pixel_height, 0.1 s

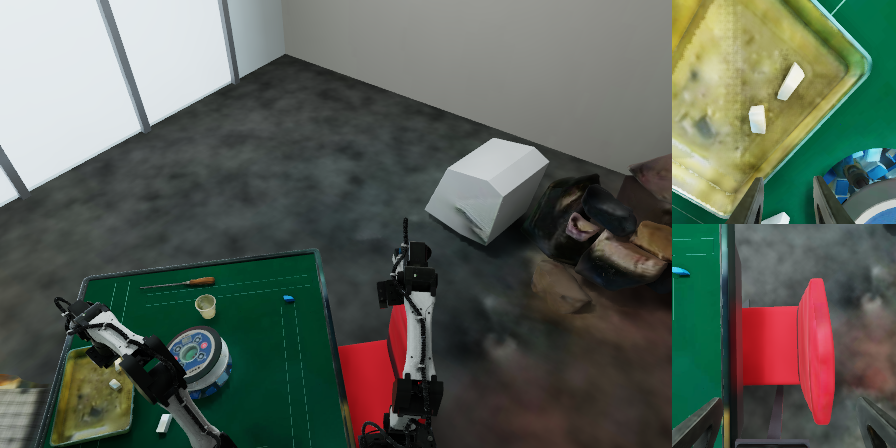R 174 1022 747, -7 88 46, 99 1 13, 94. L -626 1202 659, -14 98 11, 60 -1 80, 35. Camera 1328, 0 71 71, 100 0 0

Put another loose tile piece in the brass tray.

R400296306 L131347154509490498502
